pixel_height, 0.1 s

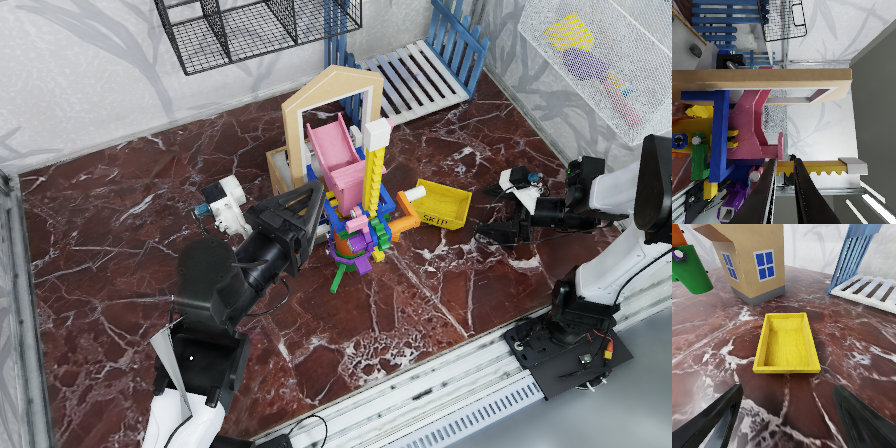R 296 815 521, -87 39 30, 33 0 94, 91. L -26 510 346, 57 -2 82, 0 -100 -2, 19. Camera 857, 0 86 51, 100 0 0

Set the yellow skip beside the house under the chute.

R481207040504502504501 L314196347500500500501
